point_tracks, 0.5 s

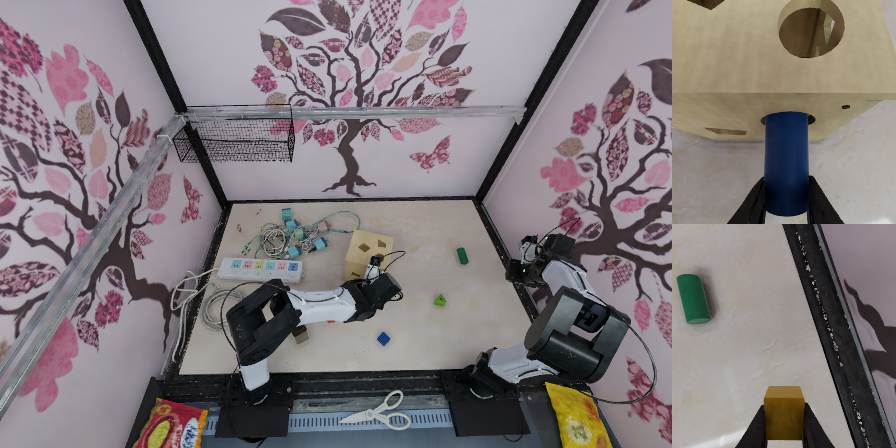R 568 162 868, 14 22 96, 96 22 -19, 25. L 108 201 871, 18 -6 98, 96 21 -16, 28. Camera 884, -1 -65 -76
0: (534.4, 272.8, 0.752)
1: (505.6, 273.0, 0.872)
2: (520.7, 276.5, 0.864)
10: (367.1, 298.8, 0.753)
11: (377.0, 288.3, 0.867)
12: (362.3, 284.6, 0.875)

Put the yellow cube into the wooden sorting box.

0: (534.2, 272.9, 0.753)
1: (509.6, 274.0, 0.870)
2: (516.3, 275.5, 0.867)
10: (368.5, 293.8, 0.760)
11: (374.1, 283.1, 0.876)
12: (368.1, 281.6, 0.879)
